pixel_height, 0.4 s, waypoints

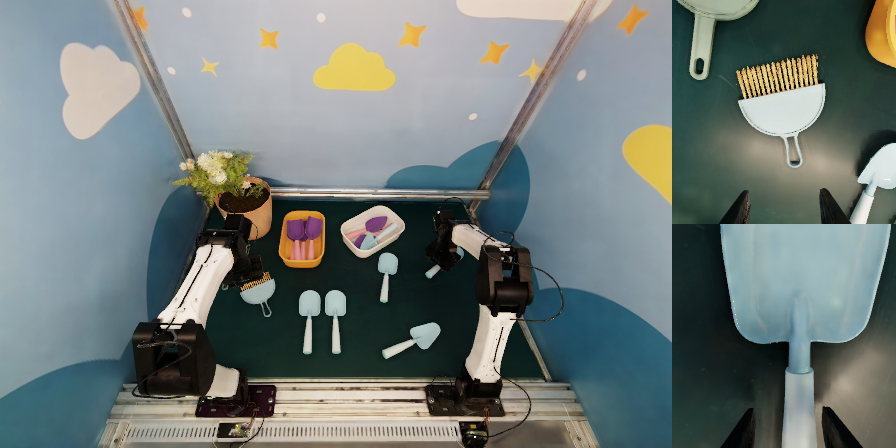R 408 848 546, 15 98 14, 64 0 -77, 44. L -234 724 402, -1 98 19, 95 -5 31, 43. Camera 872, 2 76 65, 100 -3 0

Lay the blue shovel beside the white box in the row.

R438267016498501500499 L249279147500500500501
